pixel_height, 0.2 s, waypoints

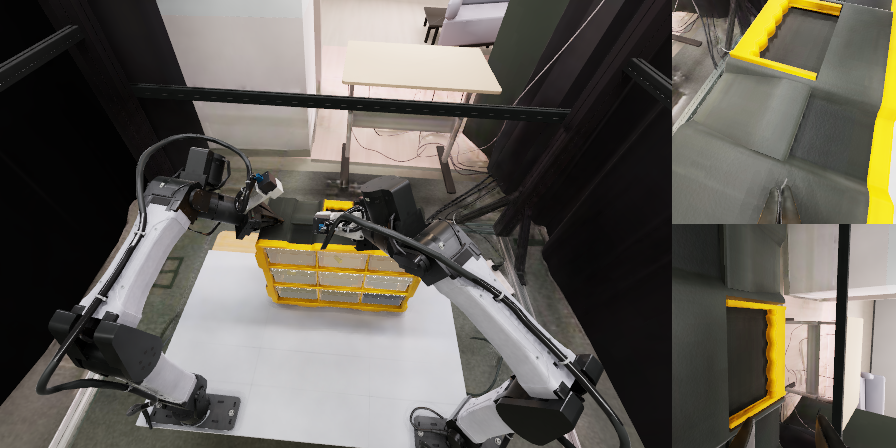R 55 476 420, -30 53 79, 4 -82 57, 32. L -122 532 444, 79 57 23, 27 1 -96, 0. Camera 859, 2 77 63, 100 -2 0

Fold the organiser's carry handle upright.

R353208362490500500501 L277222317498498503500
